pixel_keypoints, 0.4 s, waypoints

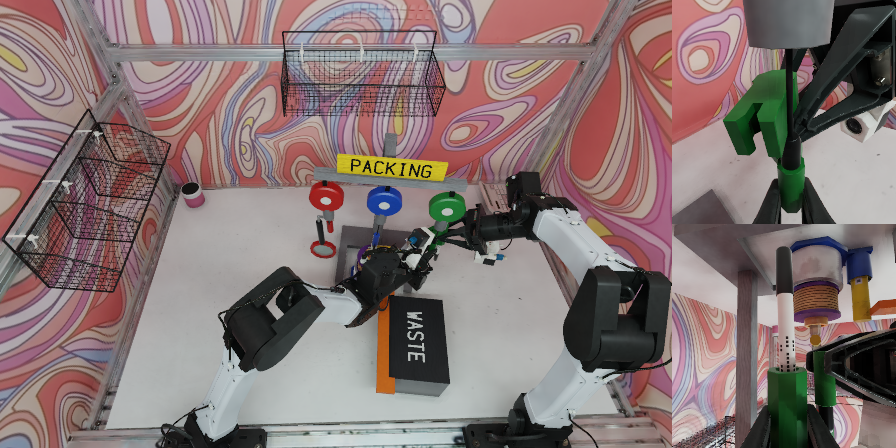R 250 22 848, -80 14 58, -31 73 -60, 23. L 220 62 862, 78 -42 46, 62 62 -49, 14. Camera 872, 0 -63 -78

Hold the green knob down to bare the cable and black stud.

R660510514608516506606526522 L557576499597543503590534495
